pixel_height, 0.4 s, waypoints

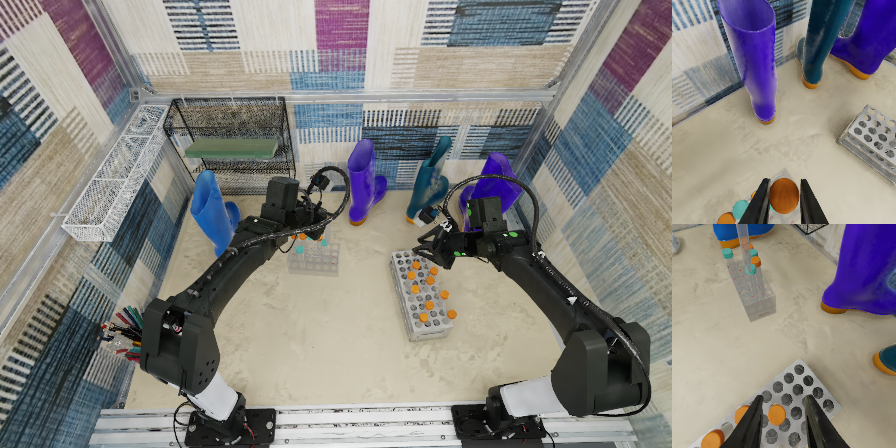R 206 686 477, -65 63 42, 51 -4 86, 31. L -31 642 545, 56 54 62, 76 -3 -65, 20. Camera 889, -1 78 62, 100 1 0

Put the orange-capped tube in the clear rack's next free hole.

R424256179490496492501 L325207264507506498494
